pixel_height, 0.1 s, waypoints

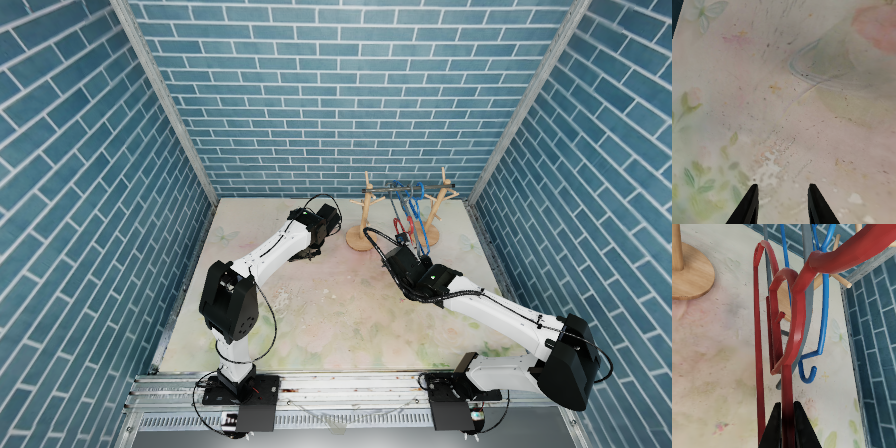R 251 694 426, 30 58 76, 86 -50 5, 7. L -116 718 472, -37 86 34, 90 24 37, 33. Camera 892, 1 77 64, 100 -2 0

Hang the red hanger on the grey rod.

R409249216500494503493 L295252173500500500501
